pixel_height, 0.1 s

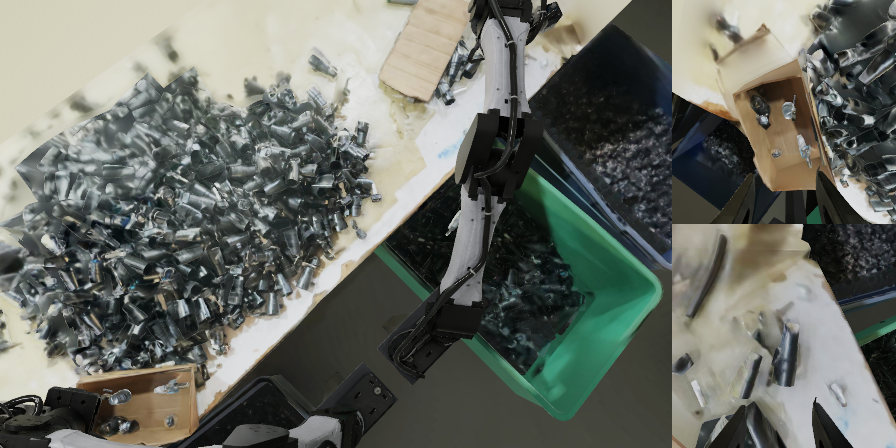R 339 921 546, 44 87 21, 35 5 -94, 43. L -382 793 -130, -21 98 3, 19 2 98, 42. Camera 993, 0 98 21, 100 0 0

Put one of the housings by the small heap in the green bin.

R508055063500503500501 L081418200500500500500
